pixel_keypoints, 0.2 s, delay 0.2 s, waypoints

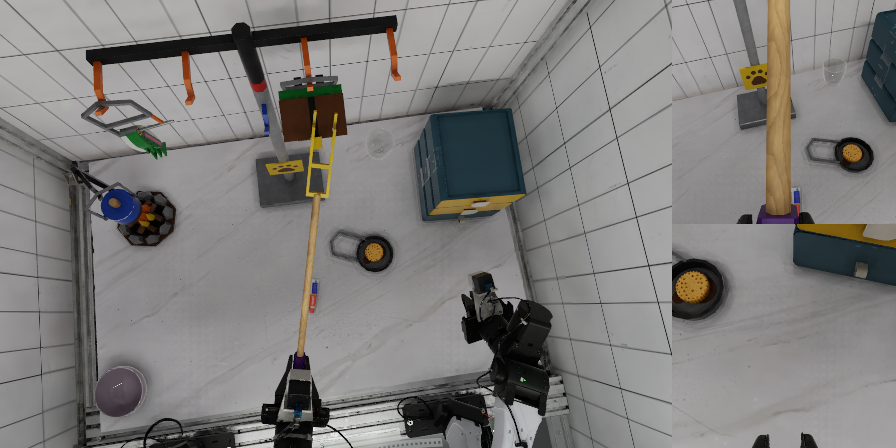R 286 159 960, -21 -44 87, 95 -30 7, 17. L -60 231 737, 3 -81 59, 99 9 8, 20. Camera 1164, 0 -19 -98

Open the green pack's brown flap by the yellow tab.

R661665499623616499642606500 L456824501470707502453705502
